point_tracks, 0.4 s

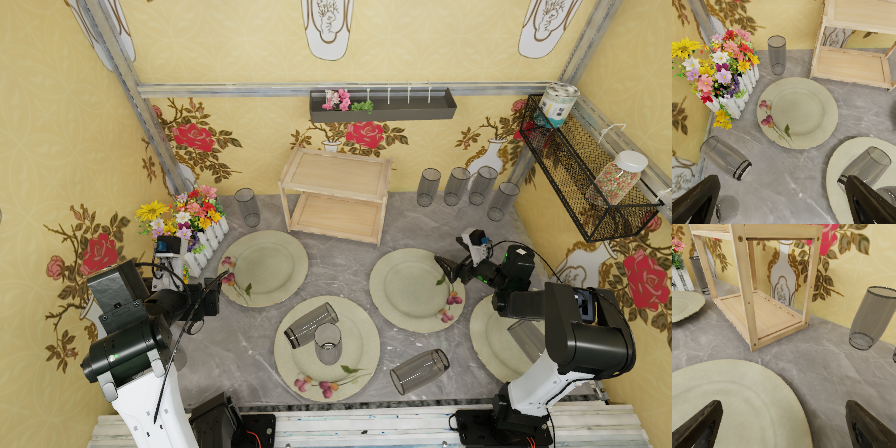R 313 72 925, -62 -44 65, 76 -52 39, 90. L -274 113 645, 3 -22 97, 100 0 -3, 91. Camera 887, -1 -64 -77
0: (489.7, 273.4, 0.848)
1: (436.6, 261.4, 0.904)
2: (461.9, 239.5, 0.947)
10: (159.8, 312.7, 0.528)
11: (222.0, 282.9, 0.644)
12: (165.1, 282.5, 0.647)

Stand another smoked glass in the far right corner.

0: (478.7, 284.5, 0.830)
1: (423.5, 283.5, 0.864)
2: (440.3, 254.1, 0.923)
10: (159.7, 312.6, 0.528)
11: (222.0, 282.9, 0.644)
12: (165.2, 282.5, 0.647)
